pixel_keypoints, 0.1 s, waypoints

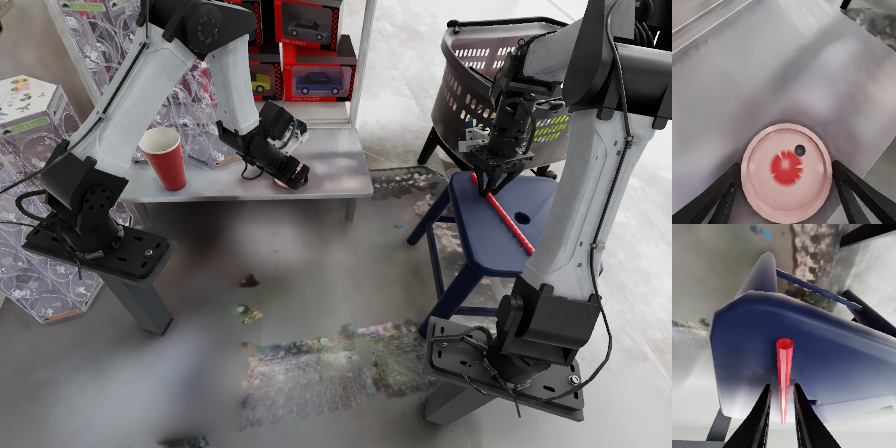R 314 -70 749, -1 77 64, 94 -21 26, 25. L -120 -133 950, 27 15 95, 80 51 -31, 95. Camera 690, 9 -62 -78

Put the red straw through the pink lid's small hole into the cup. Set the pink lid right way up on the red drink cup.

R670373505644455505660450503 L434401500471438500438408500
